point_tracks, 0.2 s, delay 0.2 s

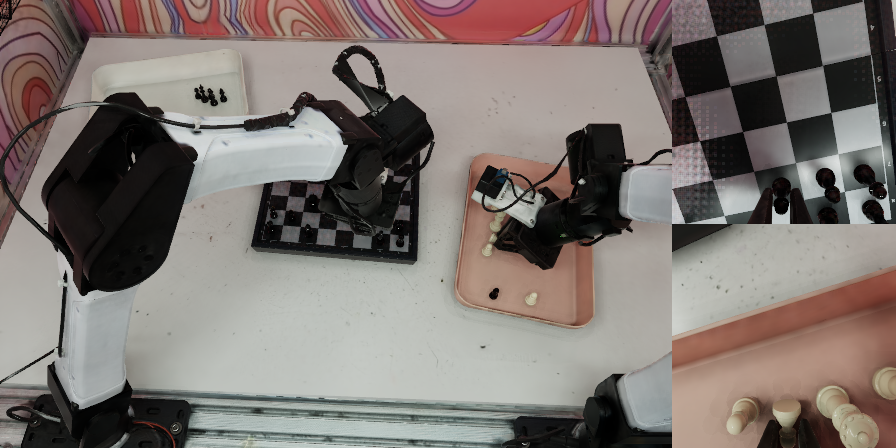R 251 25 796, -42 24 87, 52 -73 45, 13. L 43 -10 788, 11 29 95, 95 26 -18, 8. Camera 708, -1 -53 -85
0: (568.0, 220.7, 0.691)
1: (499.6, 248.8, 0.789)
2: (507.8, 232.7, 0.804)
10: (359.8, 188.6, 0.674)
11: (374.2, 219.5, 0.785)
12: (355.8, 214.6, 0.790)

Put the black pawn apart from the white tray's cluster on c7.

0: (568.1, 221.1, 0.688)
1: (502.0, 245.8, 0.789)
2: (507.3, 235.7, 0.798)
10: (358.9, 186.2, 0.669)
11: (376.5, 218.5, 0.779)
12: (352.3, 212.1, 0.786)
